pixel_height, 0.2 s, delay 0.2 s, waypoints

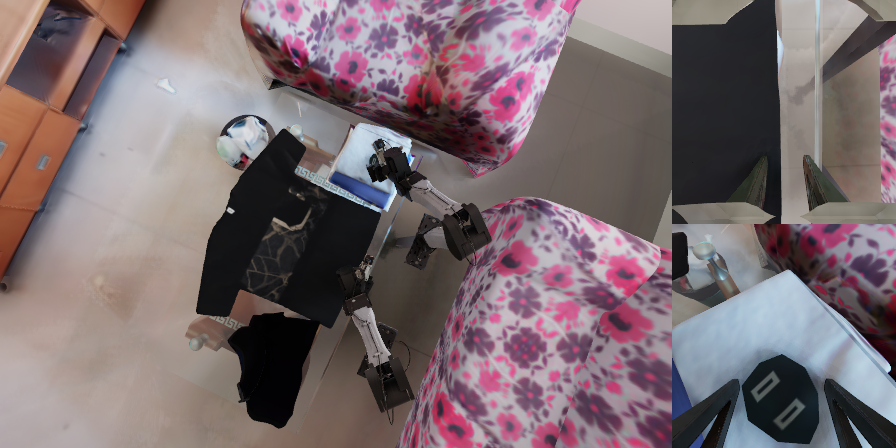R 160 1106 324, -32 78 54, 86 0 51, 88. L 93 1154 -100, 19 91 37, 91 -3 -41, 39. Camera 1174, 0 100 8, 100 0 0

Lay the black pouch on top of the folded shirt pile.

R380160102499498500501 L360273050499500502501
